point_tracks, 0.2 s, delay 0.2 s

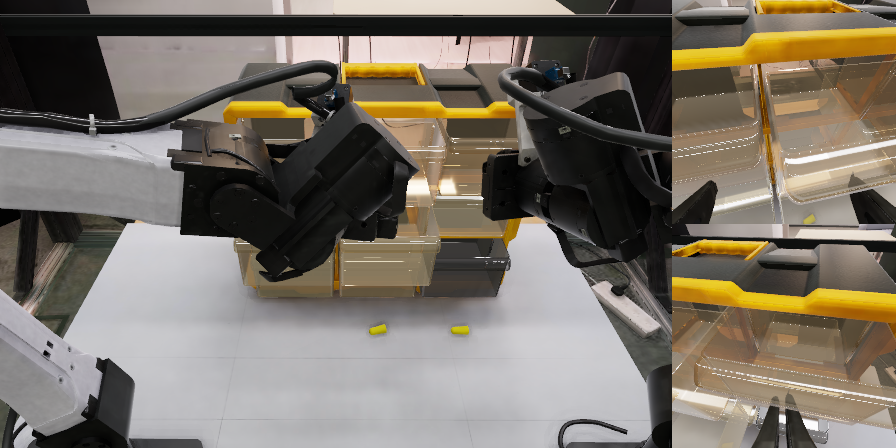R 179 -63 552, -20 -30 93, 98 -11 18, 3. L 6 -40 556, 18 -25 95, 98 10 -16, 92. Camera 553, 0 -79 -61
0: (559.4, 193.9, 0.440)
1: (483.5, 169.5, 0.550)
2: (502.2, 167.8, 0.554)
10: (318.3, 213.9, 0.442)
11: (389.6, 193.6, 0.547)
12: (293.6, 185.1, 0.565)

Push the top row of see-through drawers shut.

0: (522.5, 165.6, 0.486)
1: (467.6, 149.4, 0.599)
2: (485.9, 148.1, 0.601)
10: (337.8, 168.6, 0.485)
11: (384.8, 152.7, 0.599)
12: (294.5, 149.4, 0.601)
